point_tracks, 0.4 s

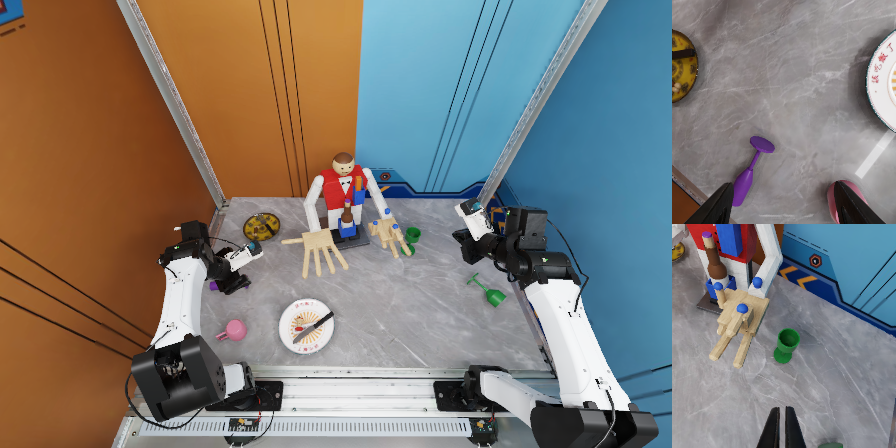R 321 29 728, -31 -20 93, 86 -47 19, 5. L -273 143 801, 27 28 92, 54 75 -38, 68. Camera 885, -1 -64 -77
0: (496.2, 247.6, 0.616)
1: (453.8, 237.4, 0.726)
2: (461.1, 232.9, 0.730)
10: (214.5, 267.5, 0.691)
11: (248.6, 285.8, 0.784)
12: (236.2, 260.9, 0.818)

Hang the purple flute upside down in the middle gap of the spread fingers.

0: (532.5, 267.7, 0.592)
1: (476.0, 253.0, 0.684)
2: (481.9, 247.5, 0.694)
10: (225.9, 262.5, 0.720)
11: (247.6, 287.5, 0.810)
12: (239.2, 261.3, 0.846)
